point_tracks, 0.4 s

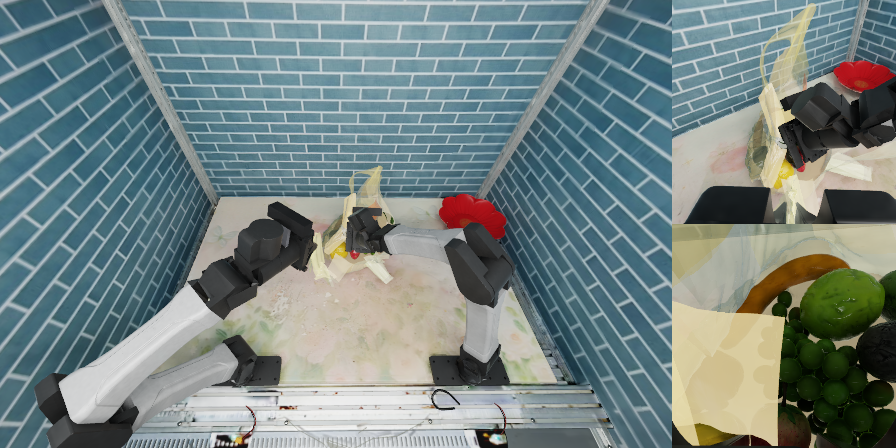R 76 86 899, -15 -3 99, 99 5 15, 57. L -59 57 625, 54 -35 76, 81 46 -36, 6. Camera 787, 1 -64 -77
0: (365.8, 252.6, 0.781)
1: (346.5, 247.4, 0.894)
2: (367.3, 248.1, 0.905)
10: (278.2, 270.4, 0.533)
11: (316.7, 249.4, 0.620)
12: (308.5, 244.2, 0.630)

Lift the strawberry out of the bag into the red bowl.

0: (365.4, 252.6, 0.782)
1: (350.7, 247.6, 0.897)
2: (362.7, 248.0, 0.903)
10: (278.3, 270.3, 0.533)
11: (315.7, 248.7, 0.621)
12: (309.5, 244.7, 0.628)
